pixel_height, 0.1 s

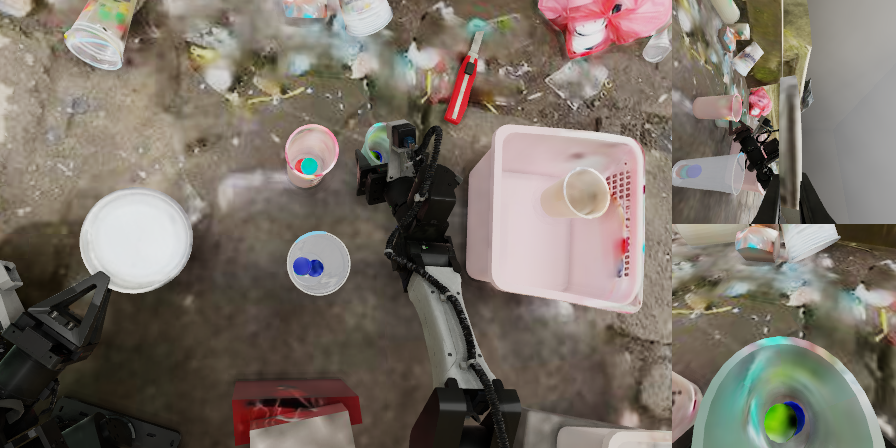R 210 784 250, -20 52 83, 97 0 24, 75. L -176 594 15, 57 0 82, -1 -100 1, 14. Camera 856, 16 98 15, 99 -17 0

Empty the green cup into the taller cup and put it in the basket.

R384145084503505500494 L101283262500500500499
